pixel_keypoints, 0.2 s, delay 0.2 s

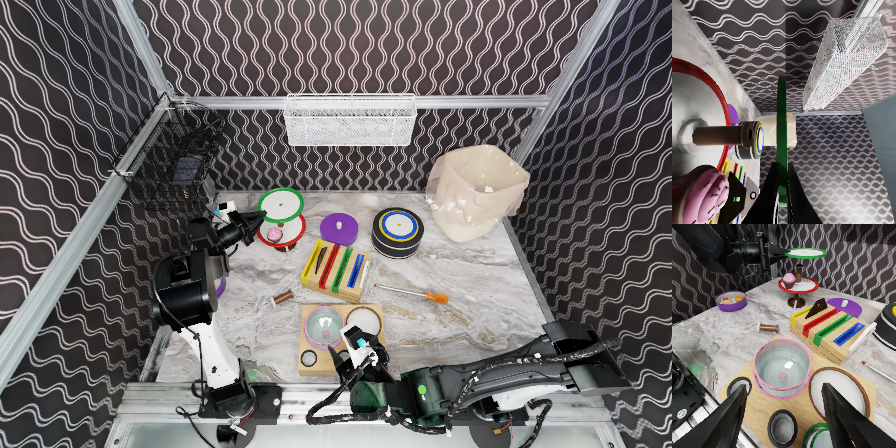R 19 269 686, -53 -37 76, 82 -45 35, 66. L -219 -26 898, 75 -52 41, -1 -63 -78, 6. Camera 870, -1 -63 -77

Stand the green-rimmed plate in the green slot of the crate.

R541736500492693498524658502 L410516418447477418447482413
